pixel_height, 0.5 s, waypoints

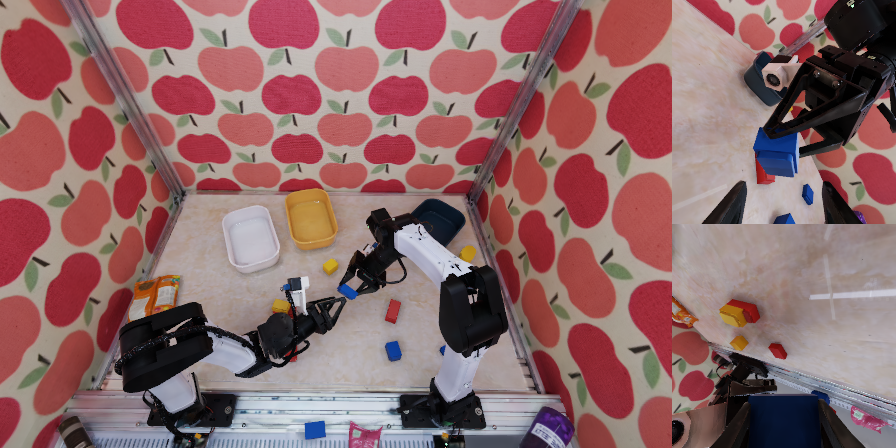R 42 750 386, -59 77 -24, 79 50 -36, 47. L 4 748 343, 76 9 65, 44 -80 -40, 55. Camera 894, 0 78 63, 100 -1 0

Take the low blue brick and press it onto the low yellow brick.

R347285166495498511490 L338297158504500497501
